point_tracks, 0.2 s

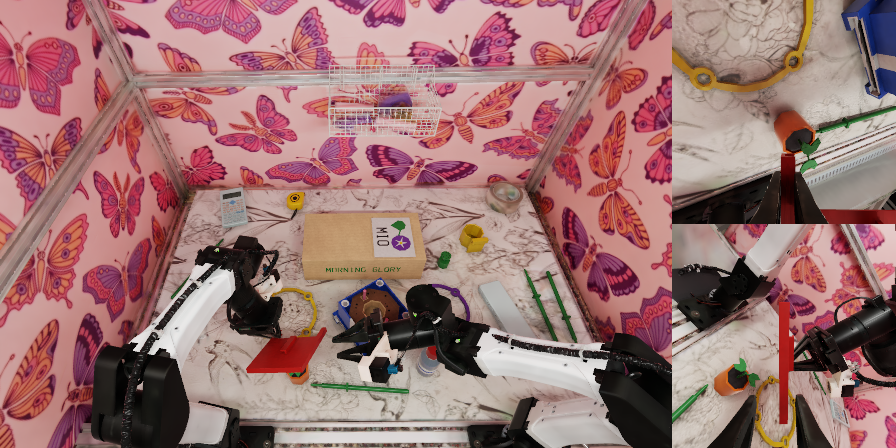R 10 236 702, -96 23 13, -25 -95 -17, 30. L -132 237 791, 35 69 63, 93 -16 -34, 10. Camera 880, -1 -64 -77
0: (402.9, 335.0, 0.686)
1: (344.4, 358.6, 0.706)
2: (337.9, 335.2, 0.698)
10: (247.1, 302.7, 0.715)
11: (280.8, 333.3, 0.786)
12: (268.8, 334.0, 0.796)

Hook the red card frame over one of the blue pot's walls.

0: (401.8, 334.1, 0.685)
1: (342.6, 356.6, 0.705)
2: (336.5, 332.5, 0.696)
10: (249.1, 302.8, 0.713)
11: (281.8, 333.8, 0.784)
12: (273.8, 334.2, 0.791)
